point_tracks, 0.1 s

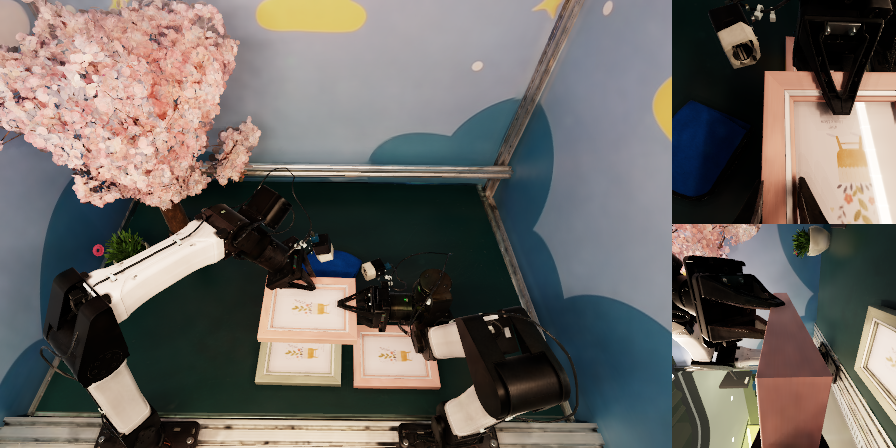R 17 172 760, -100 -2 1, 0 67 74, 18. L -56 121 781, 63 54 56, -1 72 -69, 25. Camera 868, 0 -64 -77
0: (401.8, 307.6, 0.759)
1: (344.3, 301.7, 0.746)
2: (344.0, 310.9, 0.774)
10: (268.6, 253.0, 0.714)
11: (309.2, 289.4, 0.766)
12: (310.4, 272.1, 0.797)

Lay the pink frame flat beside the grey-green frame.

0: (402.1, 307.2, 0.756)
1: (344.3, 303.7, 0.749)
2: (344.1, 308.3, 0.764)
10: (266.7, 255.4, 0.715)
11: (307.8, 286.2, 0.776)
12: (308.3, 278.5, 0.790)
